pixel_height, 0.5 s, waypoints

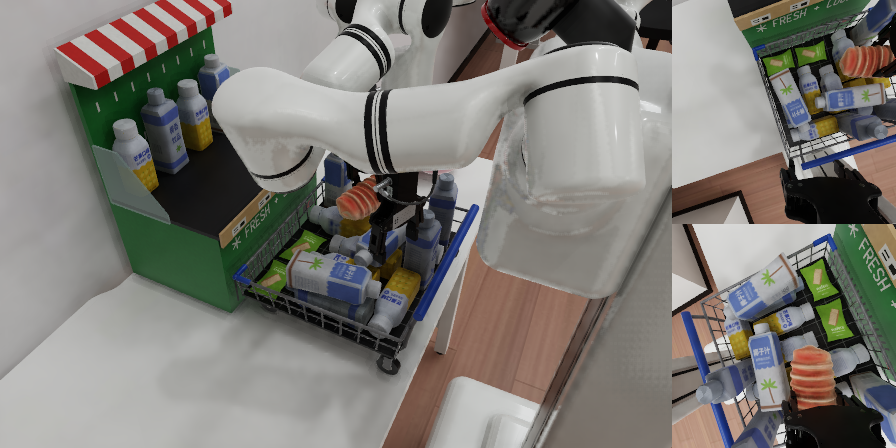R 63 609 807, 16 98 -14, -68 21 71, 56. L 87 520 565, 2 100 -2, 72 0 69, 62. Camera 783, 0 65 76, 100 0 0

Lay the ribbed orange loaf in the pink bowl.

R418139177501535526499 L396242263
